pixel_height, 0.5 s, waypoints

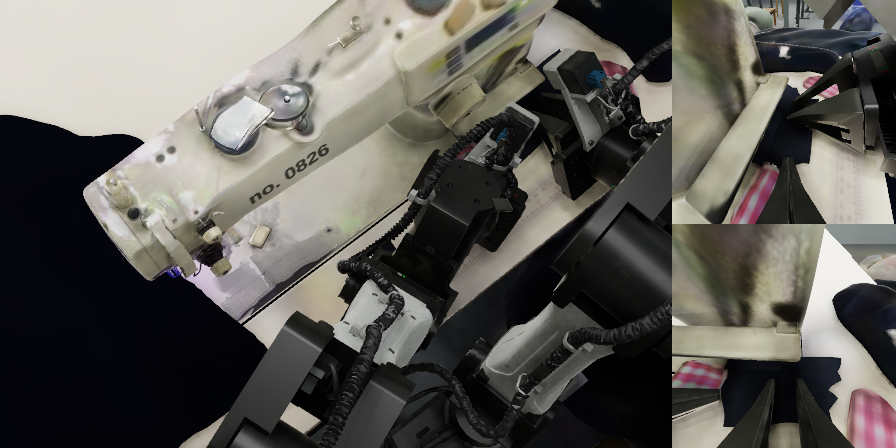R 210 984 375, -57 50 65, 76 2 65, 22. L 160 982 326, 45 51 73, 84 4 -55, 0. Camera 1005, 0 97 25, 100 0 0

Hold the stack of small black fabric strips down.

R545099028505499502499 L500144029505497497500
